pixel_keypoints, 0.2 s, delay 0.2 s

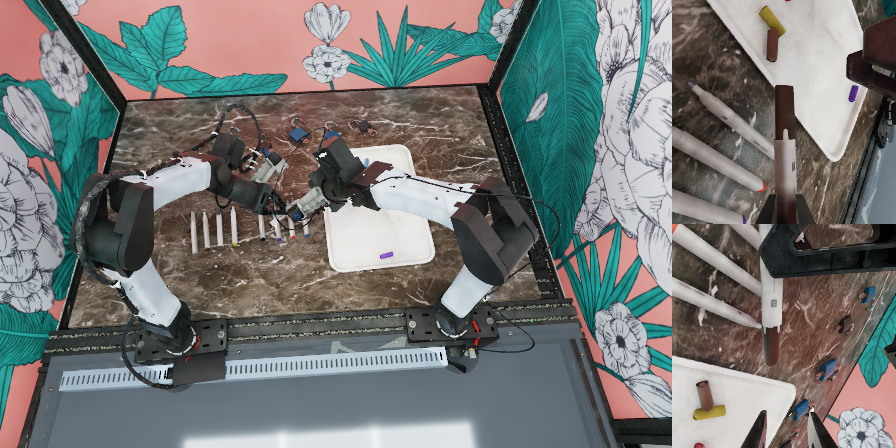R -47 -89 917, -46 -7 89, -53 -78 -34, 25. L -127 -34 929, 77 35 54, 55 8 -83, 11. Camera 888, -2 -47 -88

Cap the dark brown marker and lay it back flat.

R506420529501457525486433542 L394461461437483503430483489
